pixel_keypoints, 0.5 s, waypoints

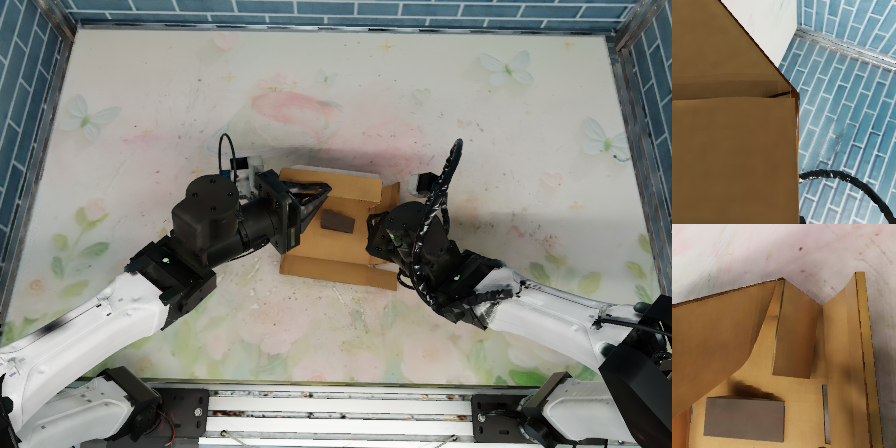R 72 -2 831, -36 -37 86, 83 31 47, 24. L -19 -46 702, 78 -40 47, 6 -71 -70, 2. Camera 839, 0 -36 -93

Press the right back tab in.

R572543524527485511542497513 L413502500487444502486458498
